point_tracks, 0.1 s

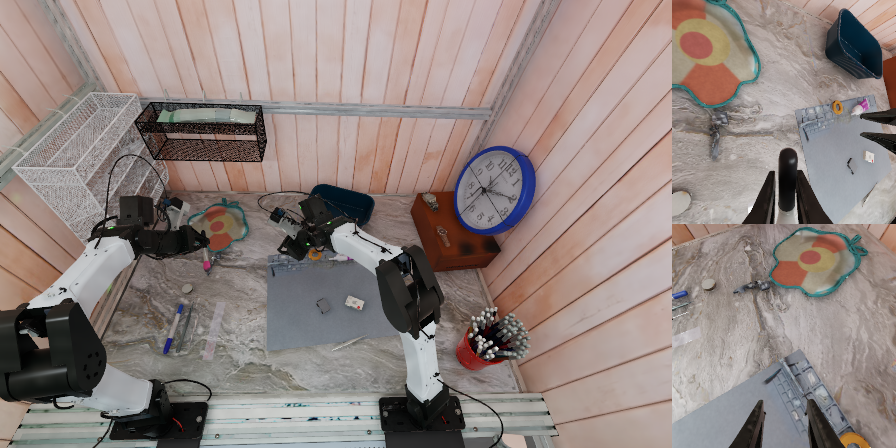R -154 65 881, -72 24 65, 38 -65 66, 31. L -364 49 818, 43 5 90, 88 -25 -41, 16. Camera 853, 4 -64 -77
0: (311.0, 237.3, 0.803)
1: (279.6, 252.1, 0.864)
2: (288.1, 240.0, 0.898)
10: (161.1, 242.1, 0.710)
11: (207.8, 240.5, 0.811)
12: (198.7, 243.4, 0.825)

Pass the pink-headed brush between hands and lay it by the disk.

0: (297.5, 240.4, 0.828)
1: (282.1, 261.2, 0.912)
2: (285.9, 246.6, 0.937)
10: (156.4, 240.6, 0.756)
11: (187.9, 254.5, 0.865)
12: (178.4, 255.8, 0.866)
